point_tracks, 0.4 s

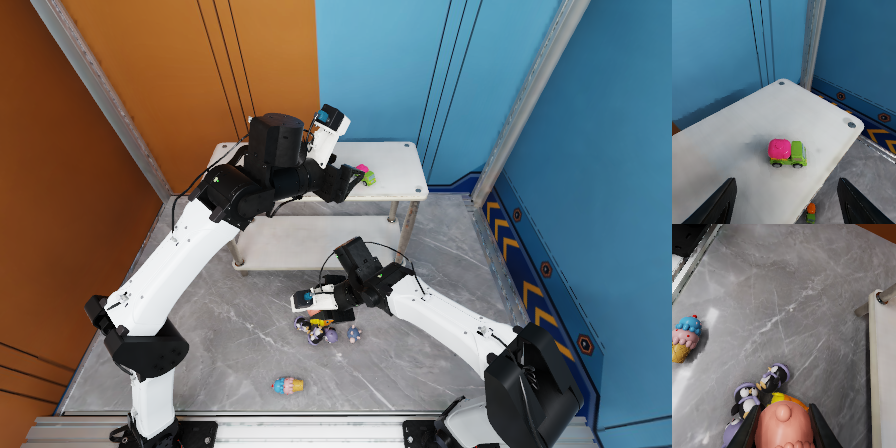R -52 197 691, -71 43 56, -22 -89 41, 35. L 18 -111 585, 67 -27 69, 71 53 -47, 73. Camera 796, -1 -64 -77
0: (351.8, 293.3, 0.624)
1: (315.7, 320.9, 0.679)
2: (311.3, 297.0, 0.702)
10: (299.3, 177.5, 0.502)
11: (362.9, 178.3, 0.563)
12: (328.7, 157.2, 0.607)

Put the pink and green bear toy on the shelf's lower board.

0: (345.7, 269.3, 0.683)
1: (297.9, 291.4, 0.690)
2: (295.0, 271.1, 0.707)
10: (299.3, 177.5, 0.502)
11: (363.0, 178.3, 0.563)
12: (328.6, 157.1, 0.607)
